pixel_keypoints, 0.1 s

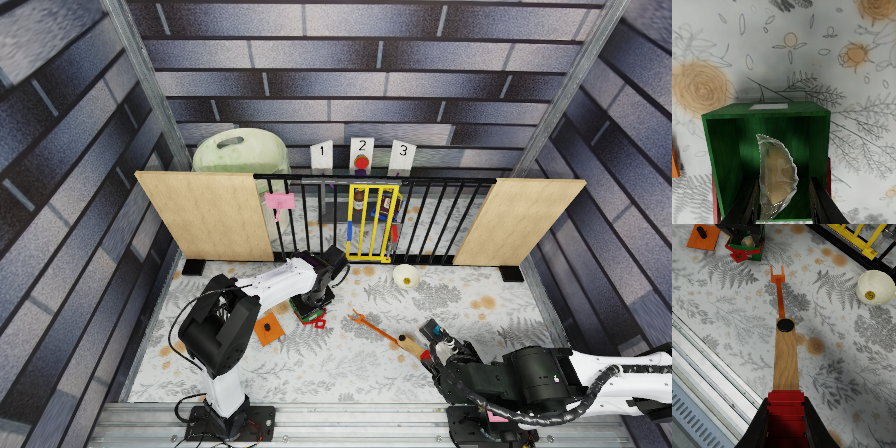R 195 282 674, -40 11 91, 75 -53 39, 23. L -69 232 905, -11 53 84, 84 -41 36, 37. Camera 886, 1 -64 -77

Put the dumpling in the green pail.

R638730500590707507596697493 L476604512480619509466632512
